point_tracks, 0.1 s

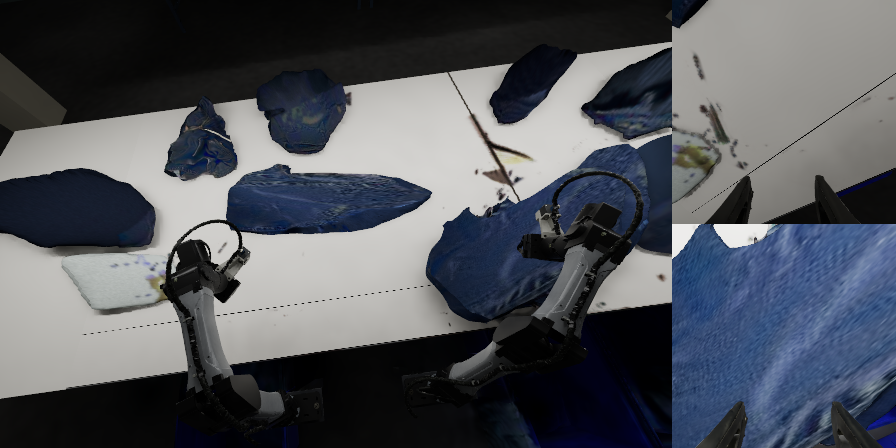R 564 72 758, 14 13 98, 98 9 -16, 59. L -323 177 790, -6 24 97, 80 59 -10, 46. Camera 967, -6 -45 -89
0: (560.9, 247.0, 0.641)
1: (517.0, 247.7, 0.764)
2: (547.3, 250.5, 0.752)
10: (212.5, 282.1, 0.673)
11: (236.7, 289.9, 0.786)
12: (219.8, 276.4, 0.793)

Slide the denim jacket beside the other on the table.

0: (559.4, 246.1, 0.650)
1: (515.0, 246.6, 0.773)
2: (544.7, 249.5, 0.763)
10: (212.5, 282.1, 0.673)
11: (236.9, 290.0, 0.786)
12: (219.7, 276.3, 0.793)
